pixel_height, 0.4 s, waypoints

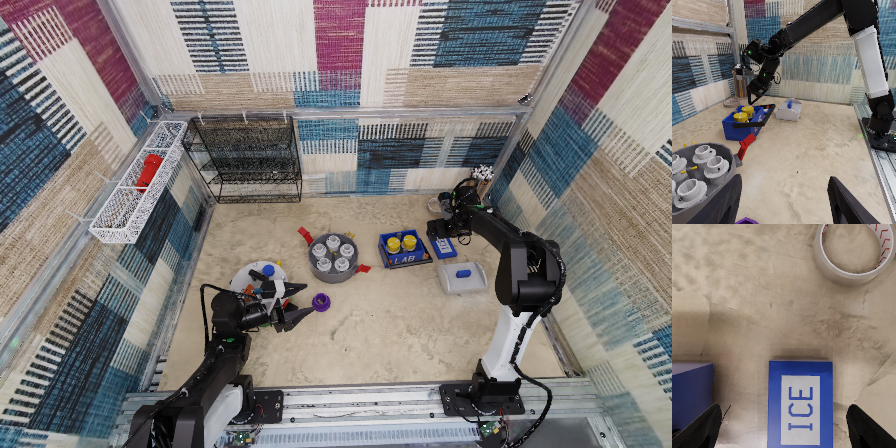R 353 807 618, -9 87 48, 98 0 18, 88. L -86 687 317, 94 0 33, 33 0 -94, 63. Camera 882, -1 78 63, 100 1 0

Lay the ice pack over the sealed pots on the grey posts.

R445236055511500499501 L305298195500500500501
